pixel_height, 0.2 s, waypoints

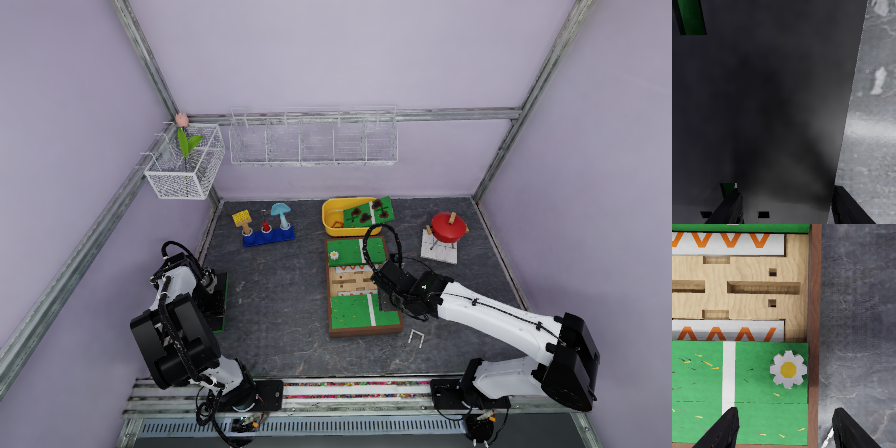R 159 751 347, -4 89 45, 100 1 7, 55. L -380 825 324, 0 100 0, 99 0 17, 53. Camera 877, -1 77 64, 100 1 0

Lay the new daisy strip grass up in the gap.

R383283153485494531500 L216301098521488496460
